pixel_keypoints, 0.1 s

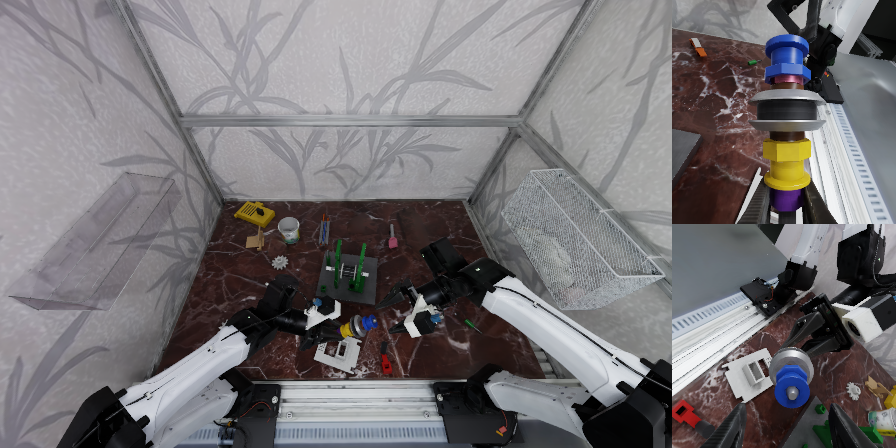R 119 216 559, -85 50 16, -50 -86 4, 59. L 7 273 609, 92 33 23, -3 63 -78, 22. Camera 800, 0 -64 -77

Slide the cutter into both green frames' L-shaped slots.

R599604500561664493542615493 L458644500503670507503652493
